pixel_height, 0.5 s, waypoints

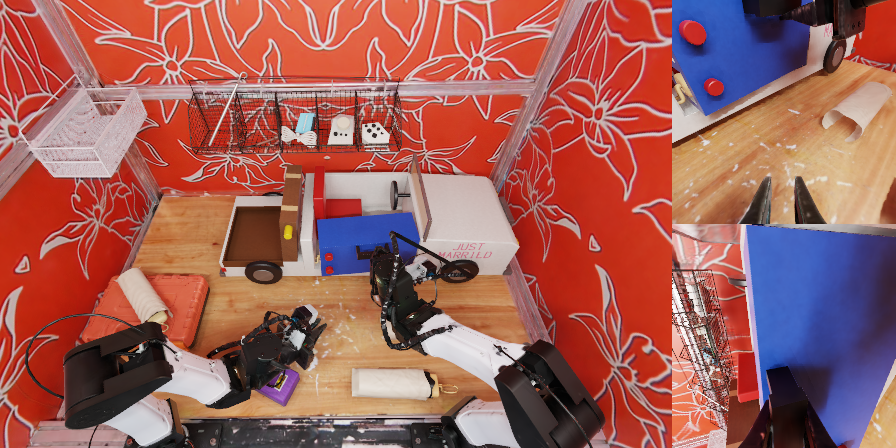R 97 695 494, -9 29 95, 3 96 -29, 21. L -48 780 350, 67 28 69, 72 1 -70, 17. Camera 874, -1 76 65, 100 1 0

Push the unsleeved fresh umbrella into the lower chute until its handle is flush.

R378250186502507500539 L320326092499501500499
